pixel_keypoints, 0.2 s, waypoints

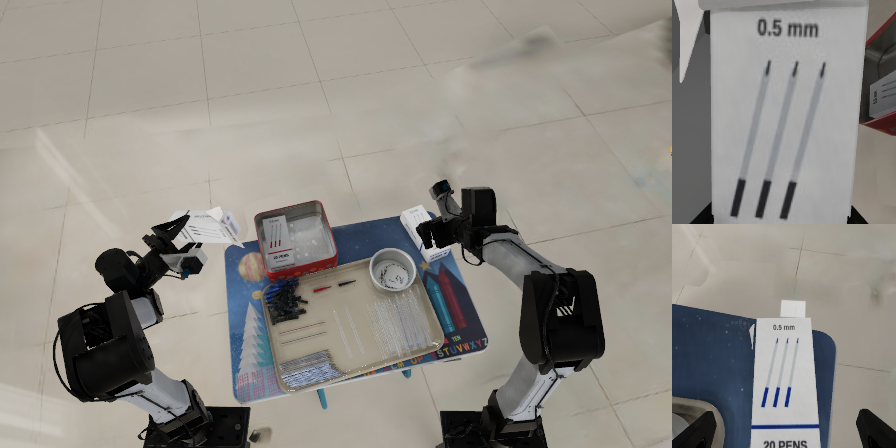R 251 0 1041, -28 -12 95, 92 -33 22, 93. L -323 12 931, 55 -68 48, 30 70 64, 62. Camera 966, 0 -56 -83

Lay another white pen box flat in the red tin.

R621513524574514520615491522 L317566500362517486353499514
